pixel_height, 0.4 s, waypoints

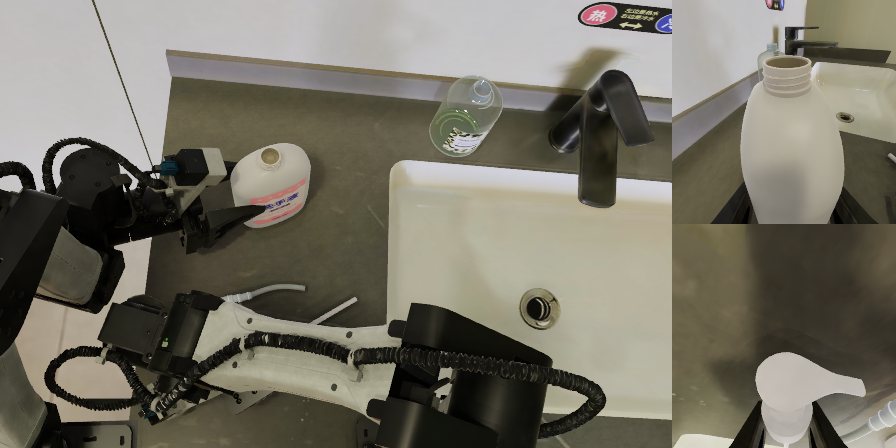R -6 826 108, 22 97 13, -53 0 85, 28. L -20 770 297, 94 13 32, 33 -2 -95, 50. Camera 851, 10 94 32, 99 -11 0

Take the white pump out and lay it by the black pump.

R254358027499499499472 L248190081500500500459
